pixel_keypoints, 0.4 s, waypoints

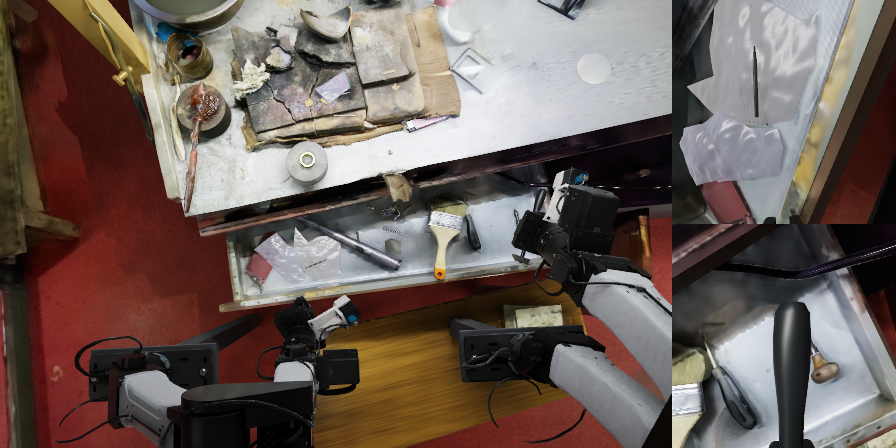R 360 0 783, 13 -27 95, 95 31 -4, 10. L -70 160 869, -5 -48 87, 36 81 47, 8. Camera 753, 0 -12 -99

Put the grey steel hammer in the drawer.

R705537585674497568683497569 L461713533456631500452625498
